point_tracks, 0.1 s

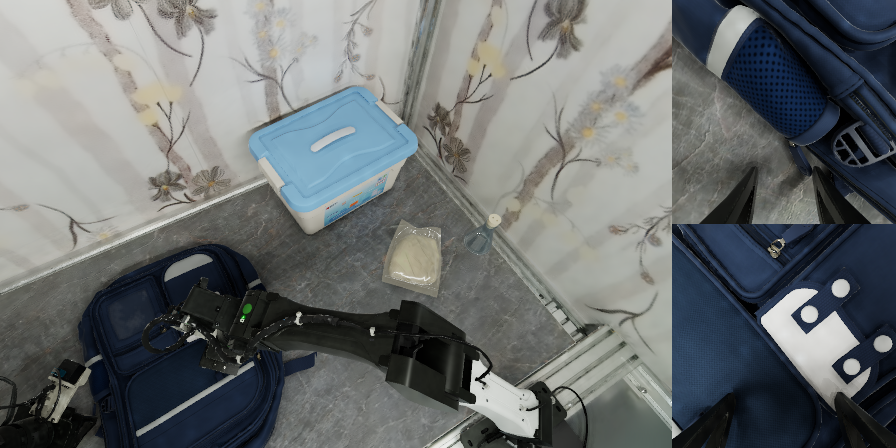R -222 224 719, -45 37 82, 19 -85 49, 85. L -478 361 676, 9 23 97, 96 24 -15, 48. Camera 787, 0 -50 -87
0: (237.5, 329.5, 0.621)
1: (214.4, 365.0, 0.693)
2: (232.5, 311.6, 0.744)
10: (18.0, 441.4, 0.559)
11: (94.4, 424.4, 0.671)
12: (63.2, 412.7, 0.681)

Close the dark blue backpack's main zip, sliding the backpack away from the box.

0: (240.3, 333.6, 0.631)
1: (221.1, 369.9, 0.704)
2: (237.7, 316.9, 0.756)
10: (27.9, 440.5, 0.572)
11: (101.3, 424.5, 0.683)
12: (70.7, 413.2, 0.694)
